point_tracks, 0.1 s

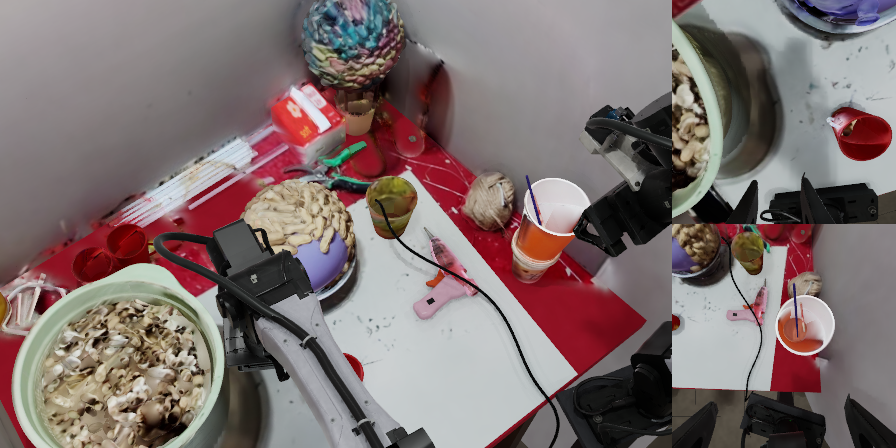R 326 -16 996, -30 13 94, 78 -53 33, 91. L -88 167 1053, -8 42 91, 99 -9 13, 28. Camera 1138, 0 -53 -85
0: (678.7, 193.3, 0.883)
1: (577.2, 235.2, 0.978)
2: (640.0, 186.5, 1.014)
10: (267.0, 327.5, 0.945)
11: (284.9, 354.4, 1.057)
12: (247.2, 358.4, 1.050)

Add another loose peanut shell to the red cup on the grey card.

0: (678.7, 193.3, 0.883)
1: (576.9, 235.3, 0.978)
2: (640.3, 186.3, 1.015)
10: (229.9, 322.9, 0.946)
11: (250.5, 348.2, 1.059)
12: (212.1, 355.9, 1.050)
